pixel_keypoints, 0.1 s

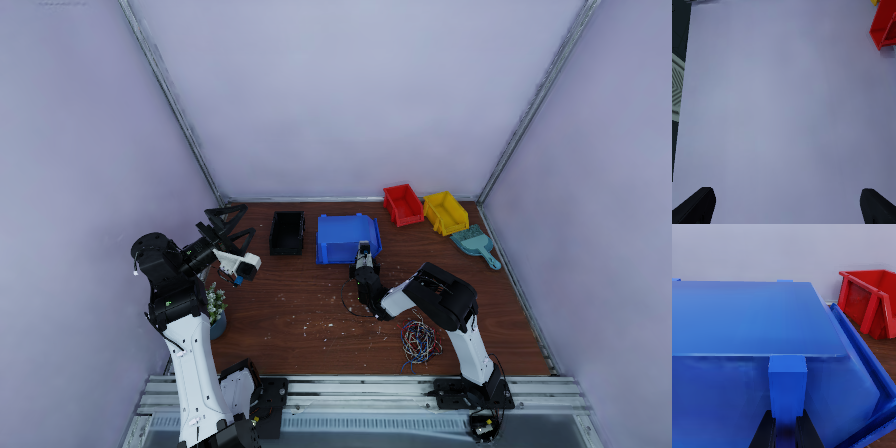R 93 103 962, -2 -65 76, 100 -3 0, 14. L -202 -5 606, 66 -60 45, -7 55 83, 89. Camera 881, -1 -64 -77

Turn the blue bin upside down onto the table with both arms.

R530583505525542504531542504 L362552511413519506403479522
